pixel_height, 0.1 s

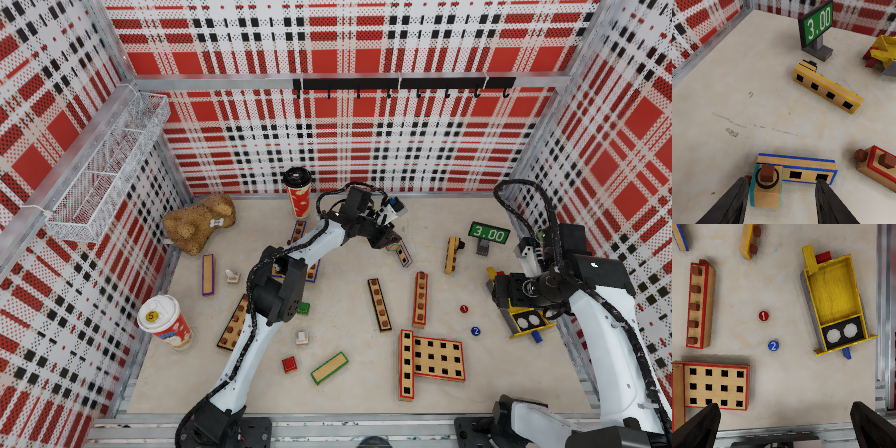R 393 683 356, 2 94 34, 100 0 -6, 92. L 167 795 627, 80 55 24, 31 -4 -95, 46. Camera 899, 0 77 64, 100 1 0

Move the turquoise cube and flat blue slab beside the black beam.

R517298216500500500500 L395228102507506492501
